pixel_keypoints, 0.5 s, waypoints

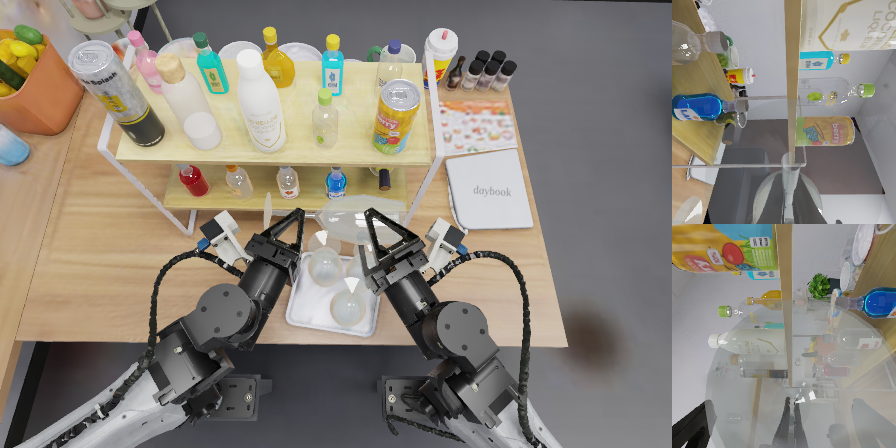R 46 7 528, -51 -82 26, -6 34 94, 93. L -56 -9 539, 40 -83 39, 6 -40 -91, 8. Camera 828, 2 -38 -93

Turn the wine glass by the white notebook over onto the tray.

R587627510548497533540538523 L389633413425506448424515435
